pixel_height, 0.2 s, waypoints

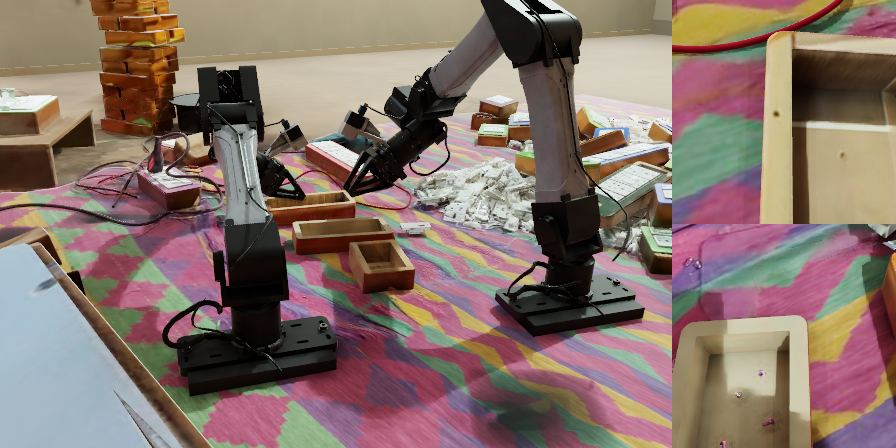R 31 368 1061, -78 58 -21, -18 12 98, 40. L -79 421 1181, 78 60 17, 26 -8 -96, 39. Camera 462, 0 38 92, 100 0 0

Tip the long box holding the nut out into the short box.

R352187095500499500499 L297175078508501500502
